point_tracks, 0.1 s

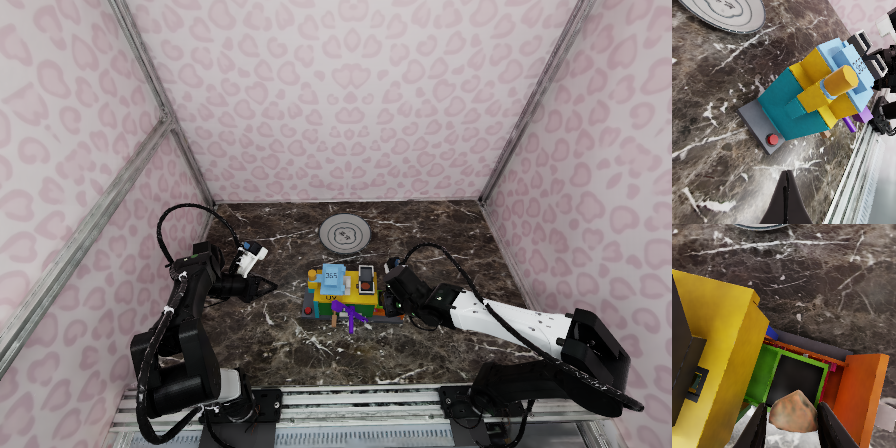R 155 215 839, -23 15 96, 96 -13 24, 32. L -172 172 789, 78 18 60, 60 6 -80, 0. Camera 874, 0 -66 -75
0: (409.0, 302.9, 0.724)
1: (381.3, 299.9, 0.833)
2: (397.8, 296.4, 0.846)
10: (228.5, 284.6, 0.718)
11: (274.3, 288.0, 0.781)
12: (271.2, 286.3, 0.797)

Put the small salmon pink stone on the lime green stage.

0: (406.7, 301.7, 0.732)
1: (380.4, 298.4, 0.842)
2: (395.0, 295.1, 0.854)
10: (228.6, 284.6, 0.718)
11: (274.3, 288.0, 0.781)
12: (271.2, 286.3, 0.797)
